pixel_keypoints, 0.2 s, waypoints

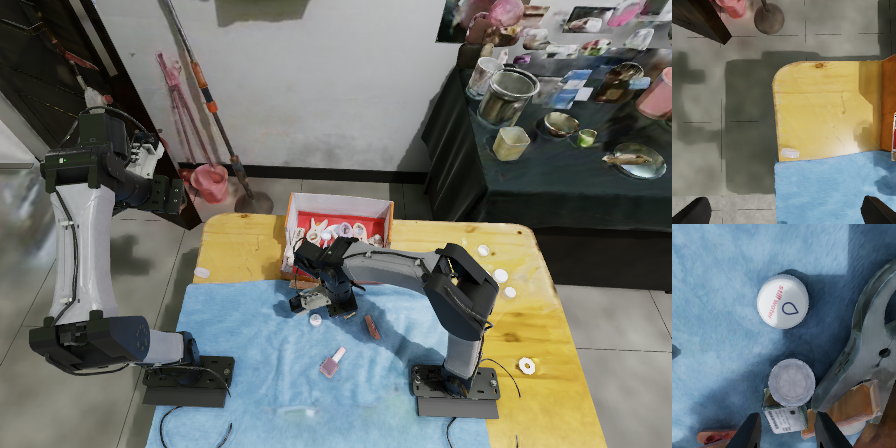R 6 206 909, 1 57 82, -27 -79 55, 35. L -365 -50 756, 1 12 99, 100 5 -2, 92. Camera 923, 3 -55 -83

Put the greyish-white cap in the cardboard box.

R501594496504641495498607499 L293446500
